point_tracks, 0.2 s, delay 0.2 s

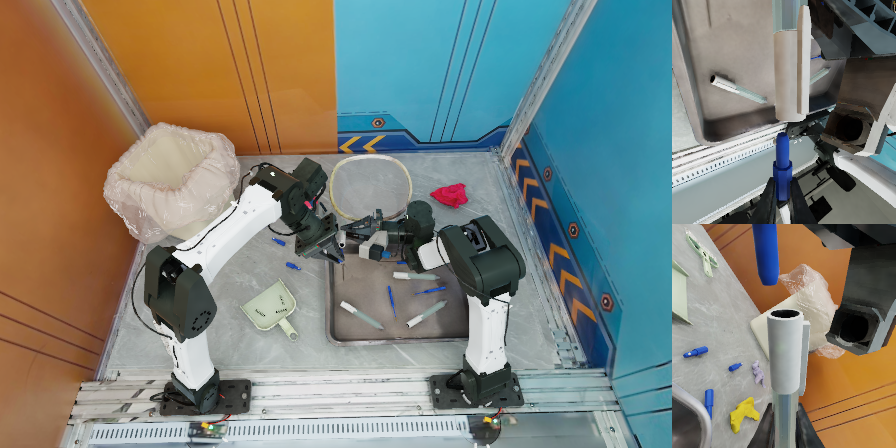R 24 18 898, -100 -3 6, 0 -88 -47, 14. L 5 74 795, 59 63 50, 80 -49 -33, 10. Camera 912, -2 -55 -84
0: (393.8, 232.6, 0.891)
1: (345.6, 237.0, 0.906)
2: (345.7, 225.1, 0.890)
10: (303.9, 222.9, 0.735)
11: (343.9, 254.0, 0.789)
12: (332.8, 260.3, 0.800)

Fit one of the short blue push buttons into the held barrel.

0: (393.8, 232.6, 0.891)
1: (345.6, 234.5, 0.903)
2: (345.7, 227.6, 0.893)
10: (302.4, 218.5, 0.741)
11: (342.1, 250.8, 0.792)
12: (335.1, 255.4, 0.798)
